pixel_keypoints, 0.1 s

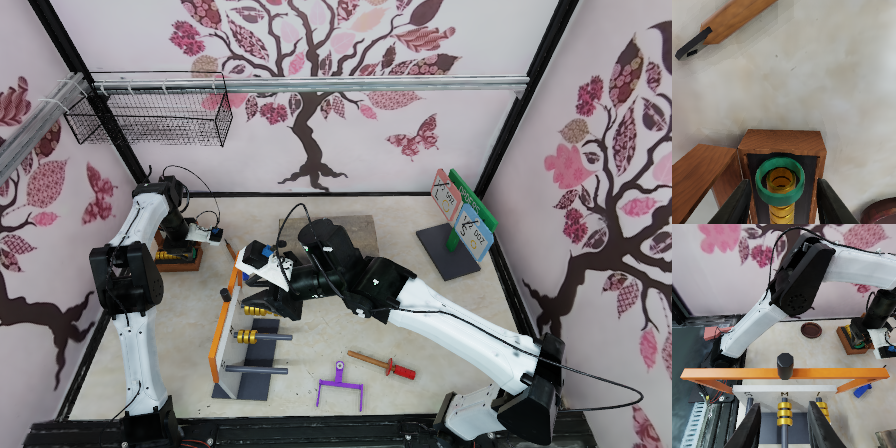R -149 122 611, -92 22 33, 5 -76 64, 34. L -428 76 1010, 0 60 80, 3 80 -60, 47. Camera 889, 0 -64 -77

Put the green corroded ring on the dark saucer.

R477586500413621503420584497 L341504508352555507358522511
